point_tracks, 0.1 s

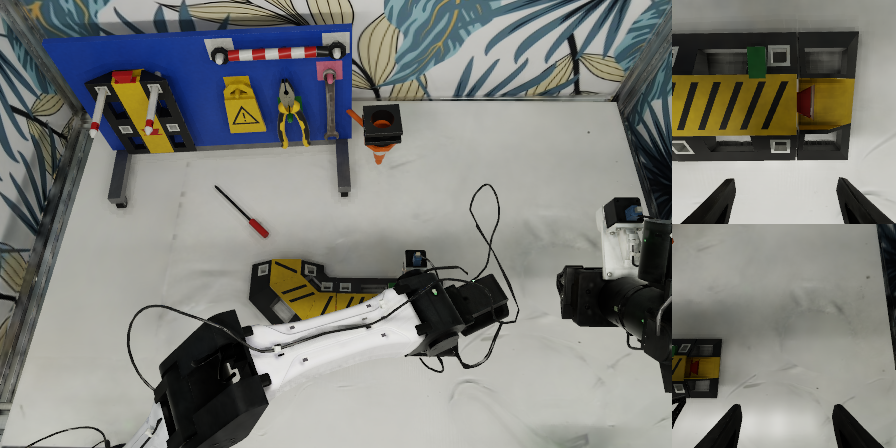R 331 76 680, 3 -12 99, 100 0 -2, 64. L 116 170 804, 3 24 97, 100 1 -4, 71. Camera 861, -2 -48 -88
0: (639.0, 307.3, 0.561)
1: (556.0, 281.9, 0.681)
2: (620.6, 282.3, 0.679)
10: (420.6, 330.5, 0.688)
11: (440.5, 334.4, 0.802)
12: (381.3, 333.3, 0.806)

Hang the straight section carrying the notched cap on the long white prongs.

0: (639.0, 306.9, 0.561)
1: (555.9, 281.6, 0.682)
2: (620.2, 281.9, 0.680)
10: (420.8, 329.2, 0.692)
11: (441.8, 332.4, 0.806)
12: (382.1, 331.5, 0.810)
